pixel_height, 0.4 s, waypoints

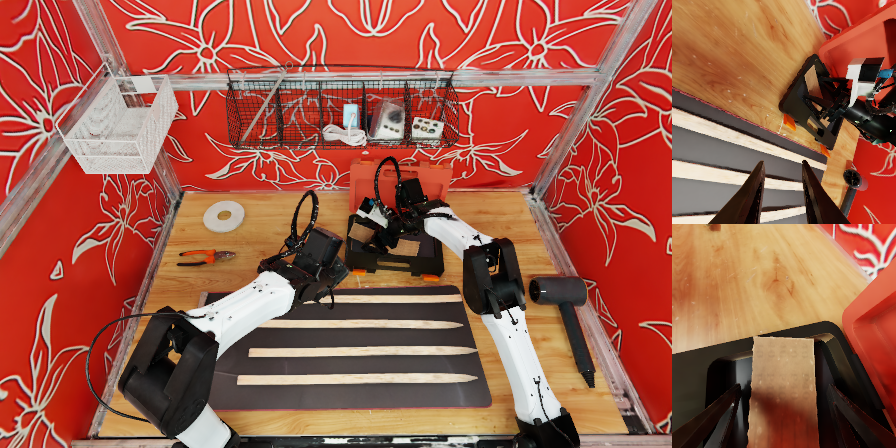R 89 852 676, -66 71 24, 35 2 94, 83. L -12 746 483, 27 76 59, 69 -58 43, 37. Camera 875, -1 76 65, 100 1 0

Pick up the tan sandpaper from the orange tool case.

R370236021501500501501 L334273130500500500501
